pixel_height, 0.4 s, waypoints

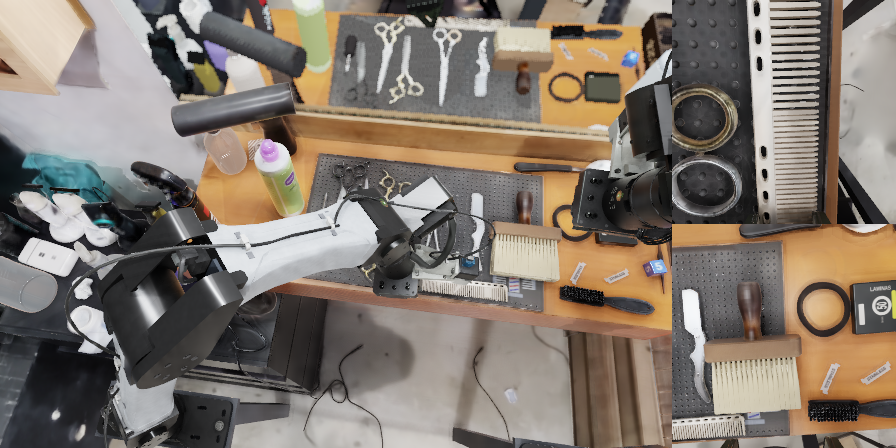R 295 523 232, 8 94 34, 98 -1 -21, 40. L 70 694 192, 27 96 -5, -15 -1 -99, 25. Camera 714, -7 92 39, 100 7 0

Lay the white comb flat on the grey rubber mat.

R594210191500499500501 L407279020500500501513
